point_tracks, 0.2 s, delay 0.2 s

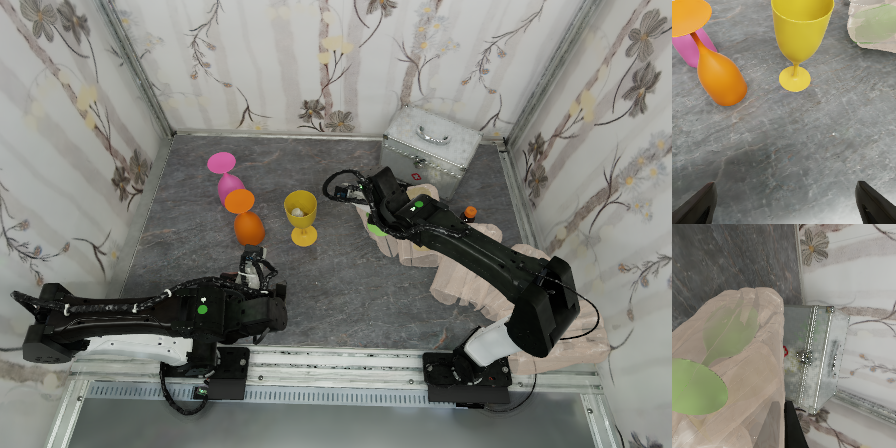R 114 -72 895, 4 -34 94, 19 -92 -34, 4. L -161 127 835, 17 -28 95, 98 18 -12, 94. Camera 951, 1 -53 -85
0: (389.2, 209.0, 0.783)
1: (383.2, 198.4, 0.900)
2: (385.6, 188.5, 0.891)
10: (240.4, 308.6, 0.721)
11: (287.6, 287.1, 0.828)
12: (238.0, 276.8, 0.841)

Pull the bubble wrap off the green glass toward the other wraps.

0: (390.8, 207.8, 0.760)
1: (385.5, 202.7, 0.879)
2: (387.0, 194.2, 0.875)
10: (240.5, 308.6, 0.721)
11: (287.5, 287.1, 0.828)
12: (238.1, 276.8, 0.841)
